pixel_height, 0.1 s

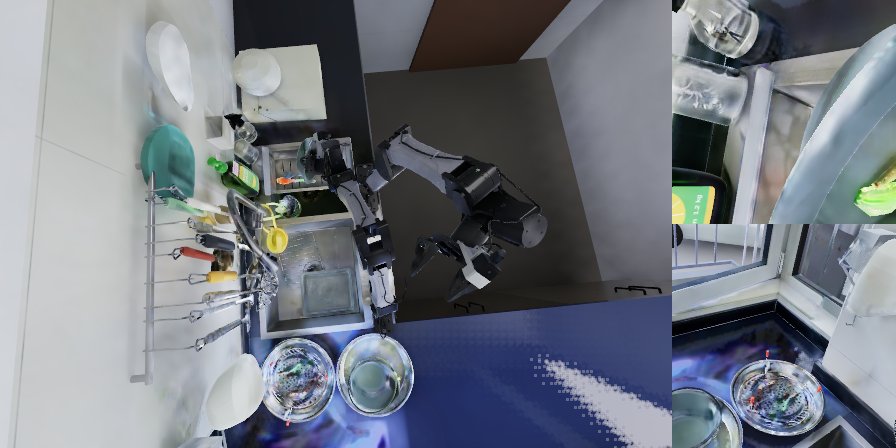R 194 548 -32, -59 19 -79, -81 -22 55, 92. L -117 940 391, -70 55 45, 69 69 22, 14. Camera 1065, 0 99 16, 100 0 0

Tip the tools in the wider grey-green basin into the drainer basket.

R433283517500500500499 L302157157517504516486
